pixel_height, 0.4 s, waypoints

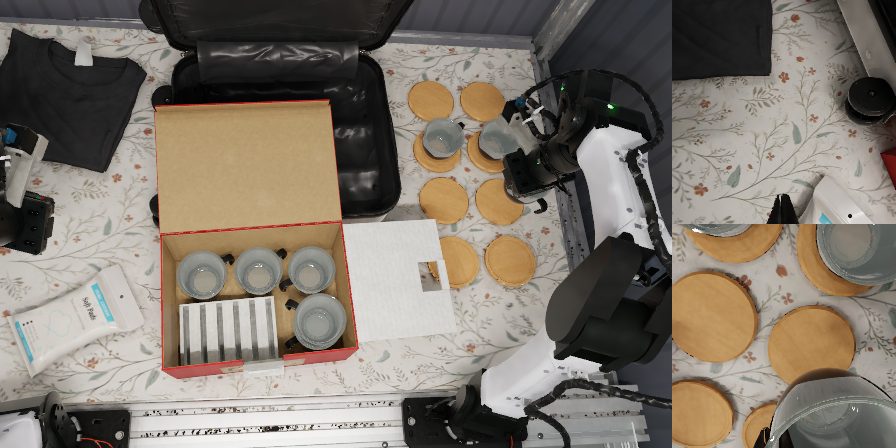R 389 764 382, -5 99 16, 95 0 32, 6. L -311 704 278, 13 83 55, 98 -1 -22, 0. Camera 886, 11 93 36, 99 -12 0

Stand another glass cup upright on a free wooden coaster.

R505186098503495501494 L043207182500500500500
